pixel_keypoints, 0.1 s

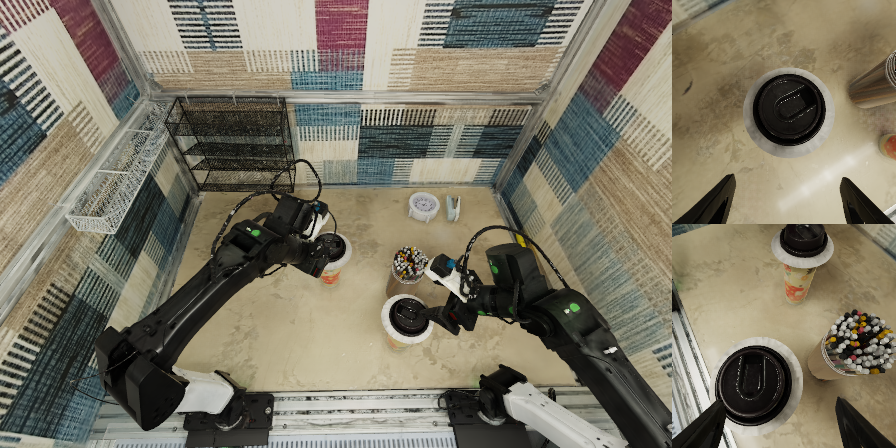R 208 157 673, -63 13 77, 50 -68 53, 82. L -58 69 749, 30 15 94, 85 42 -33, 82. Camera 872, 0 -62 -78

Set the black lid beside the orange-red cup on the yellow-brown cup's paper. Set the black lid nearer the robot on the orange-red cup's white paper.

R663611497597628510616580501 L440561462484582466446548470
